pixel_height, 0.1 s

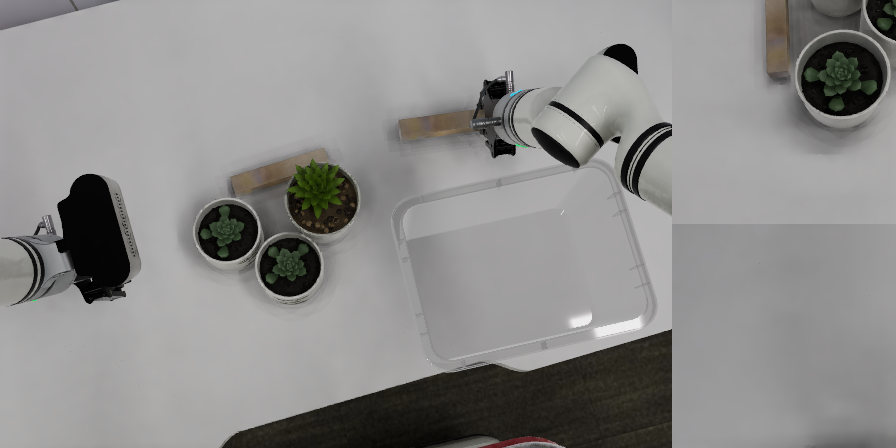R 185 951 363, -6 93 35, 13 36 -92, 24. L -248 889 181, 14 95 27, 29 22 -93, 57. Camera 986, 0 97 24, 100 0 0

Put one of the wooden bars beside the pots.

R492115043500500499476 L110254097500500500498
